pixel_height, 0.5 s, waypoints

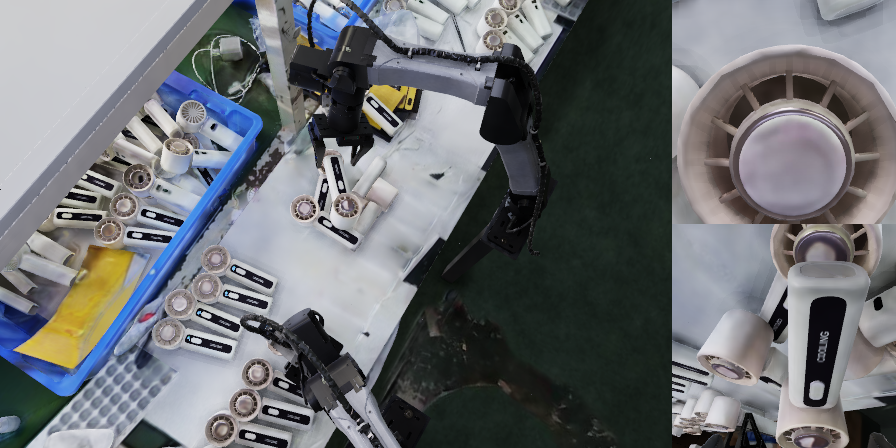R -2 862 397, -14 89 -43, 96 23 17, 67. L -66 964 45, -31 93 20, 54 0 84, 39. Camera 1015, 0 95 30, 100 0 0

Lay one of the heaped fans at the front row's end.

R344185086505499487499 L297353026503501501474
